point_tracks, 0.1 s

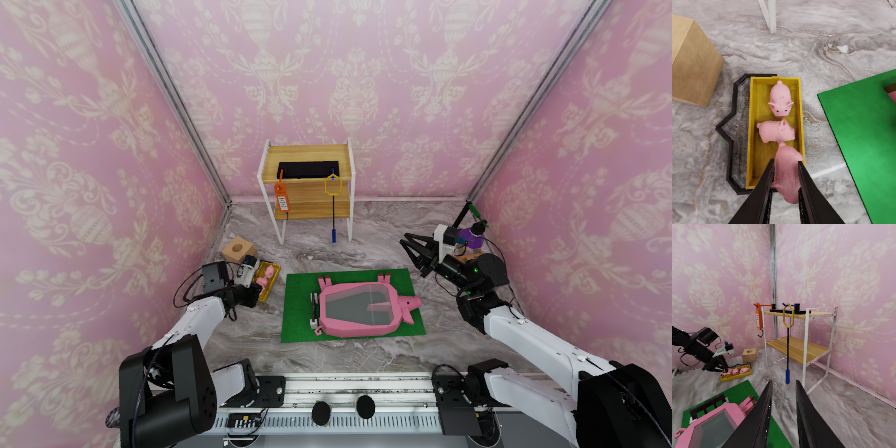R 190 44 618, -78 -55 30, 62 -60 51, 25. L -268 217 783, 22 9 97, 96 18 -23, 23. Camera 797, 0 -63 -77
0: (449.1, 267.7, 0.583)
1: (403.4, 245.9, 0.607)
2: (411.2, 235.1, 0.630)
10: (233.6, 295.9, 0.666)
11: (262.2, 289.8, 0.778)
12: (251.0, 286.7, 0.788)

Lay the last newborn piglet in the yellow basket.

0: (449.0, 267.7, 0.583)
1: (403.4, 245.9, 0.607)
2: (411.2, 235.0, 0.630)
10: (232.6, 295.0, 0.667)
11: (260.0, 288.1, 0.781)
12: (248.9, 285.0, 0.788)
